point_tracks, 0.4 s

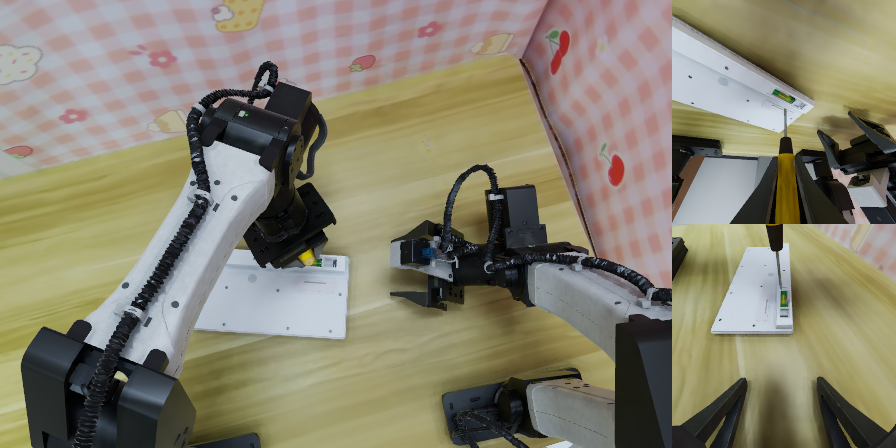R 94 65 735, -82 8 57, 6 -97 23, 73. L -39 41 648, 22 50 84, 85 -53 9, 17. Camera 758, 0 -22 -98
0: (478.8, 264.9, 0.667)
1: (398.3, 299.5, 0.725)
2: (400.1, 237.2, 0.746)
10: (276.1, 206.7, 0.548)
11: (318.0, 247.9, 0.650)
12: (293.8, 263.0, 0.647)

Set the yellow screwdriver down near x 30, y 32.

0: (478.7, 264.4, 0.665)
1: (398.3, 298.8, 0.724)
2: (400.3, 236.3, 0.745)
10: (280.5, 203.2, 0.546)
11: (316.9, 246.5, 0.648)
12: (303.8, 254.6, 0.647)
